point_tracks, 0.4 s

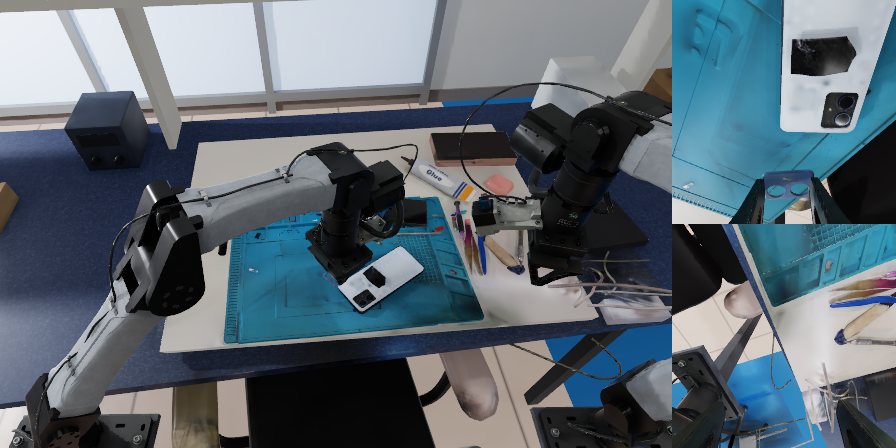R 306 51 641, 1 65 76, 25 -74 63, 82. L 1 87 749, -4 63 77, 63 62 -47, 33. Camera 710, 0 -64 -77
0: (569.4, 202.9, 0.550)
1: (539.0, 285.0, 0.608)
2: (535.4, 232.0, 0.673)
10: (339.5, 231.1, 0.656)
11: (345.9, 283.2, 0.737)
12: (327.0, 263.0, 0.762)

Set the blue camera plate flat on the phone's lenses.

0: (569.3, 202.9, 0.550)
1: (539.0, 285.1, 0.608)
2: (535.4, 232.0, 0.673)
10: (346.1, 233.5, 0.656)
11: (356.2, 281.8, 0.740)
12: (332.9, 271.5, 0.754)
